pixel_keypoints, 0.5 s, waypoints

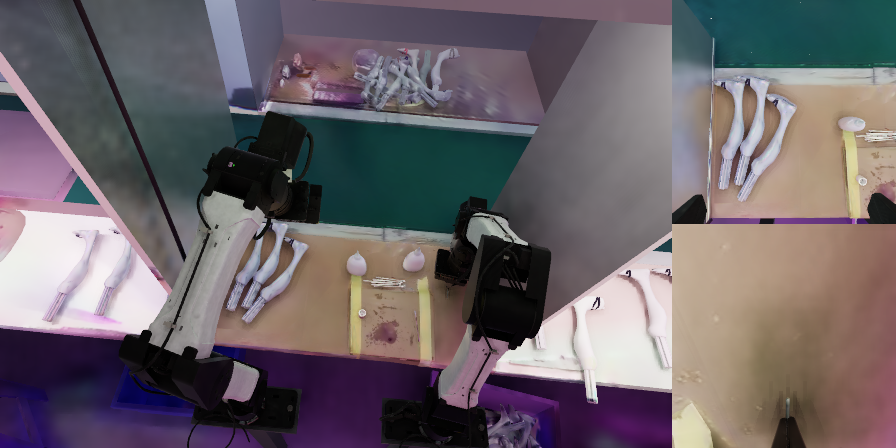R 272 142 987, -3 58 81, 97 22 -12, 1. L -94 -32 746, 2 10 99, 100 8 -3, 95. Camera 902, 3 -57 -82

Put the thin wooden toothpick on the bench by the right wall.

R627550501610587501616589501
